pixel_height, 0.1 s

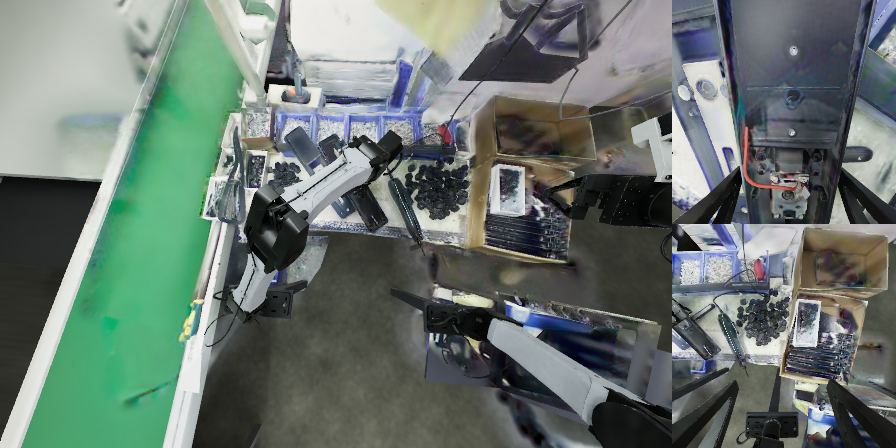R 418 321 126, 3 87 48, 100 0 -7, 95. L 34 583 291, -18 93 33, 86 -2 52, 95. Camera 642, -3 97 23, 100 3 0

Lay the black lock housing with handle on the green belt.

L351179061501500500460
